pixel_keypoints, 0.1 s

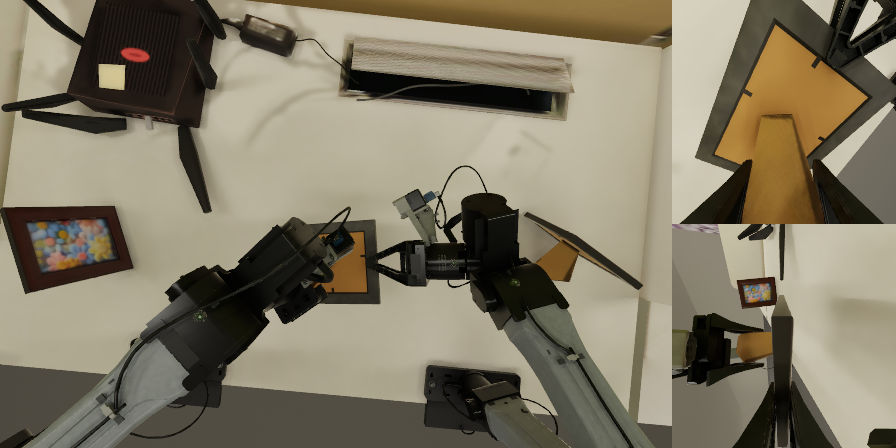R 62 64 545, -94 5 34, 34 3 94, 13. L -47 82 535, 32 3 95, 55 81 -21, 58. Camera 707, 2 -2 -100

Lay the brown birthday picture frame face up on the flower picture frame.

R614557499536559509539558487 L435592498490619492454532504
